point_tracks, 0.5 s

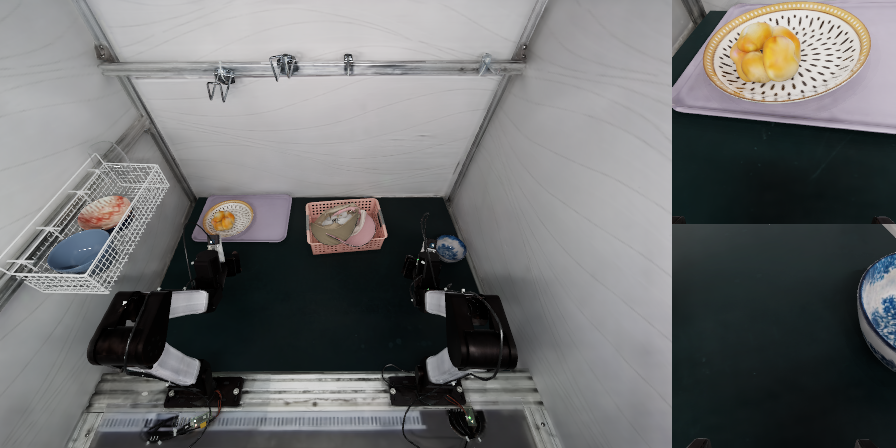R 290 129 951, 19 -31 93, 96 24 -12, 65. L -395 109 943, -23 -39 89, 97 -7 22, 81. Camera 883, 0 -64 -77
0: (422.8, 278.0, 0.839)
1: (407.1, 257.8, 0.956)
2: (431.5, 264.2, 0.946)
10: (216.0, 275.0, 0.836)
11: (237.1, 254.3, 0.954)
12: (206.1, 257.0, 0.932)

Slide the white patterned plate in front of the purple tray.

0: (430.0, 268.8, 0.823)
1: (426.1, 251.3, 0.938)
2: (442.3, 264.1, 0.922)
10: (225.8, 257.0, 0.861)
11: (240.7, 249.7, 0.987)
12: (216.6, 242.2, 0.958)
